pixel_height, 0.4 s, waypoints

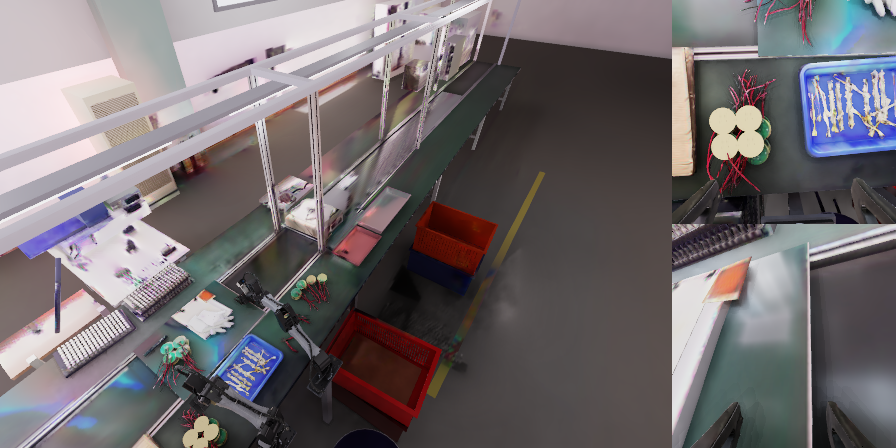R -605 1685 1155, -84 48 25, 44 33 84, 60. L -524 1395 485, -37 89 28, 57 -2 82, 93. Camera 1705, 0 68 74, 100 0 0

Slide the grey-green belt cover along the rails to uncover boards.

R240298008498499501499
